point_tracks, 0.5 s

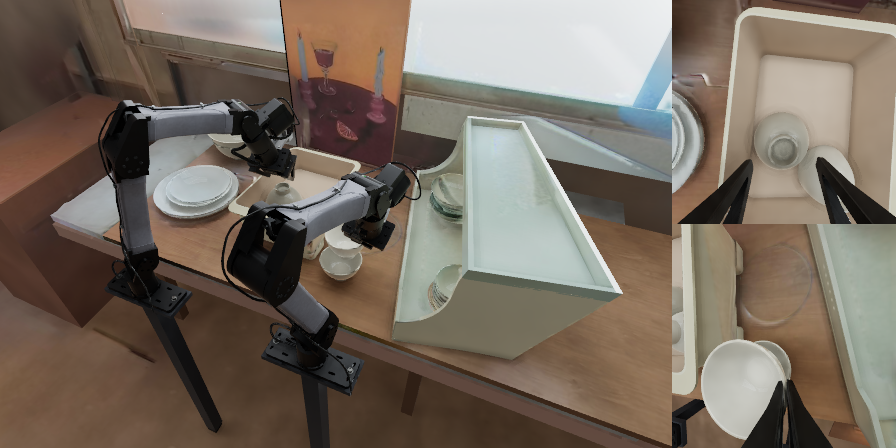R 71 38 995, 0 35 94, 89 43 -17, 5. L -153 -136 1160, 21 40 89, 93 20 -31, 69. Camera 850, -1 -73 -68
0: (369.6, 222.1, 0.882)
1: (361.3, 237.7, 0.997)
2: (370.9, 242.4, 0.993)
10: (263.9, 150.1, 1.053)
11: (294.6, 177.1, 1.146)
12: (265.7, 171.8, 1.174)

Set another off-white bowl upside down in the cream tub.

0: (375.4, 195.8, 0.845)
1: (355.5, 208.8, 0.958)
2: (362.7, 213.8, 0.959)
10: (248.5, 134.5, 1.040)
11: (290.4, 159.5, 1.109)
12: (263.8, 163.4, 1.154)
